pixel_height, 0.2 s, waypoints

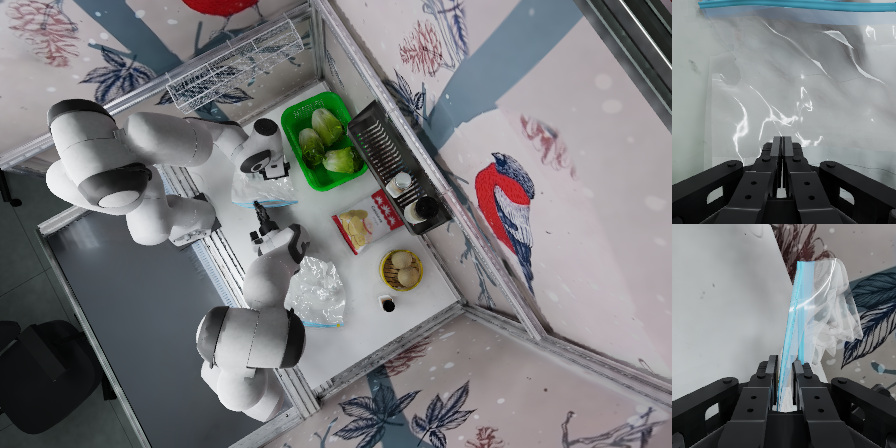R -324 1113 176, -50 30 81, 17 -89 43, 10. L -252 1131 302, -11 97 -20, -96 -16 -22, 1. Camera 1177, 0 100 9, 100 0 0

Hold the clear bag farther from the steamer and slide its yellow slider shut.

R247208078503493499490 L276174036502500501499
